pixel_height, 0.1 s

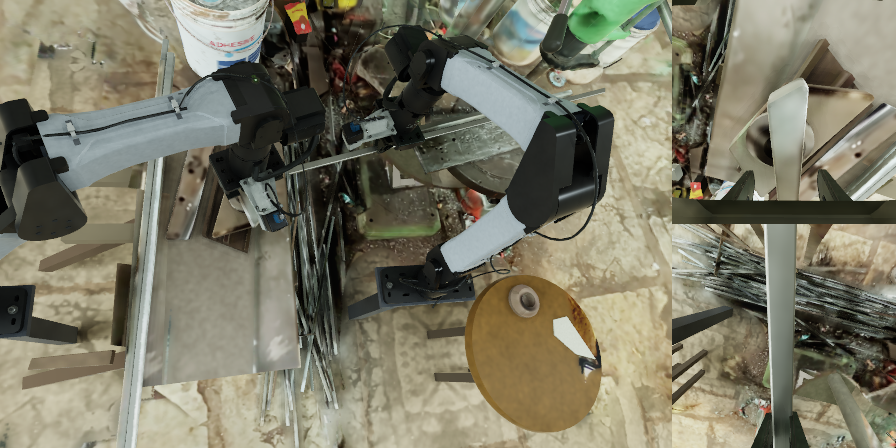R 263 661 413, -8 99 -6, -39 2 92, 13. L 6 653 293, -1 100 0, -87 -1 -49, 49. Camera 747, 24 91 33, 97 -25 0

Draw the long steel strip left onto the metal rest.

R380146088500500500487 L248181114503501495500
